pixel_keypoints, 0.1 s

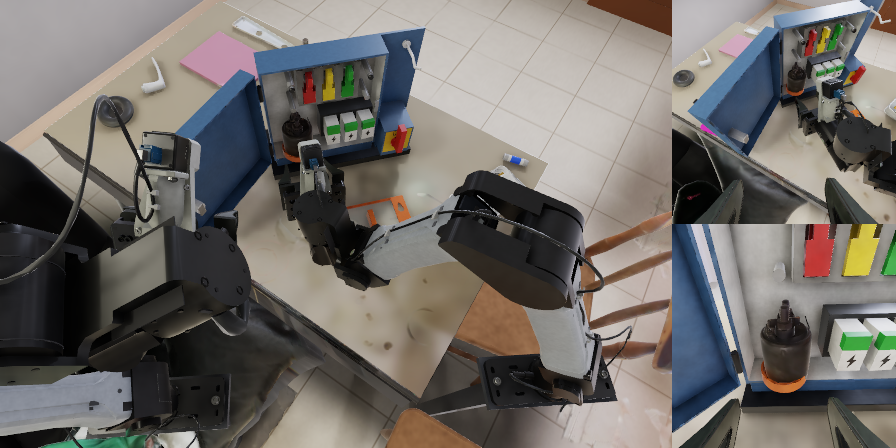R -54 -102 724, -24 -78 58, 97 -20 14, 64. L -143 -7 442, 8 -45 89, 99 10 -4, 60. Camera 693, 2 -47 -88

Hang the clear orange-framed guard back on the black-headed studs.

R492487486453426504502413504 L318585500404496500338485500
